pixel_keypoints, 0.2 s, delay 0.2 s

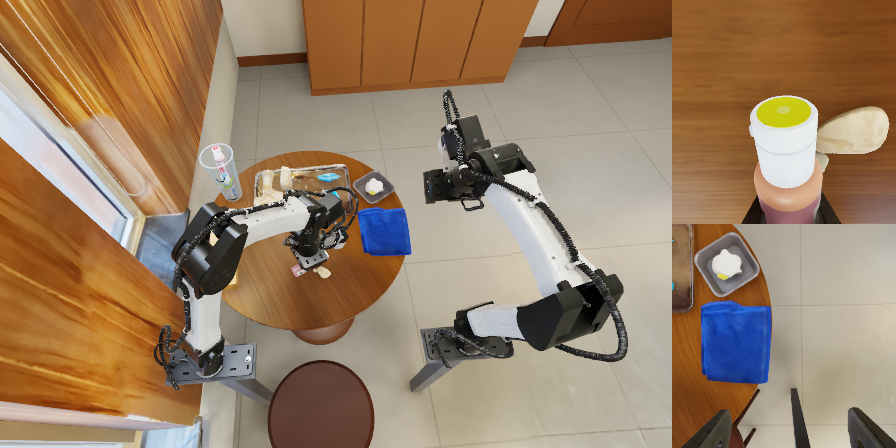R 244 -76 810, -2 7 100, 100 -7 2, 69. L -78 109 961, -7 58 81, 49 73 -48, 23. Camera 900, -3 -53 -85

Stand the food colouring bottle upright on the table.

R625435500586453500627449500 L462519445481558452476543452
